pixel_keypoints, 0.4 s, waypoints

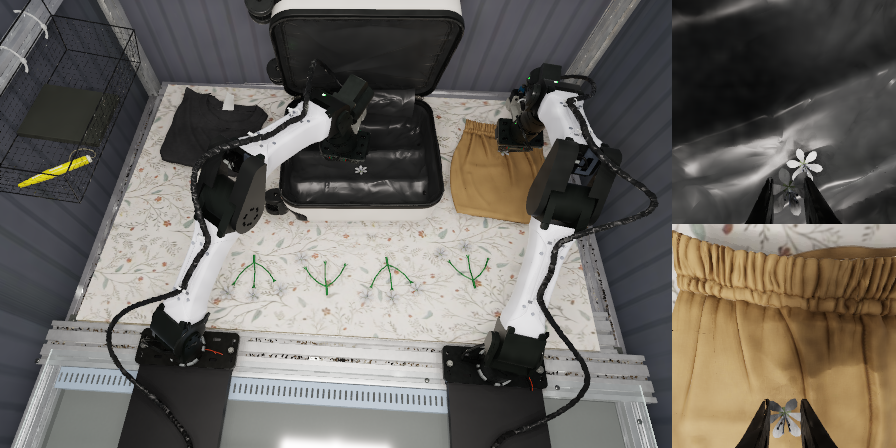R 424 -192 1016, -1 21 98, 100 7 -1, 21. L 41 -161 977, 25 20 95, 94 19 -29, 22. Camera 862, 0 -47 -88

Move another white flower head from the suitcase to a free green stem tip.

R692397426663425435677428434 L493411328513426356498424352
